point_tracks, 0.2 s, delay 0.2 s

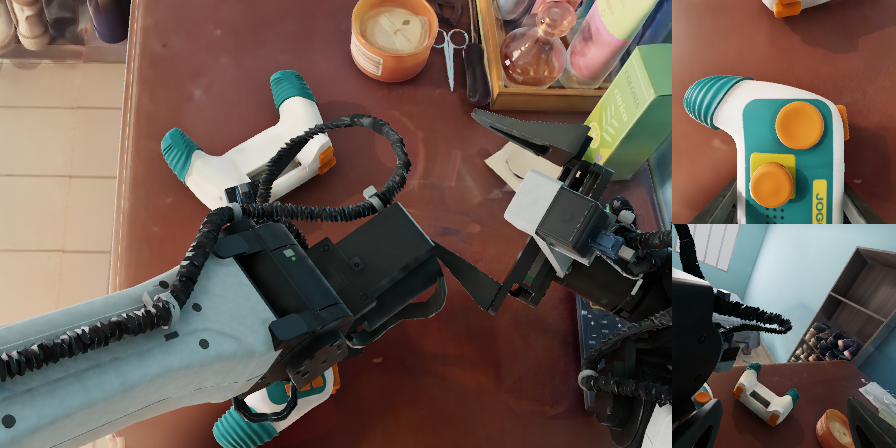R 83 -31 557, -86 -49 15, 49 -87 -3, 89. L -48 89 668, -12 12 99, 95 -27 15, 63. Camera 703, 7 -44 -89
0: (611.4, 265.2, 0.540)
1: (416.1, 247.5, 0.559)
2: (493.9, 111.0, 0.556)
10: (287.1, 332.3, 0.550)
11: (325.8, 316.1, 0.674)
12: (230.5, 345.3, 0.662)

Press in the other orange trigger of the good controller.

0: (611.5, 264.8, 0.540)
1: (415.9, 247.6, 0.559)
2: (494.3, 110.1, 0.556)
10: (286.4, 335.8, 0.559)
11: (305.6, 316.1, 0.684)
12: (228.1, 336.8, 0.670)
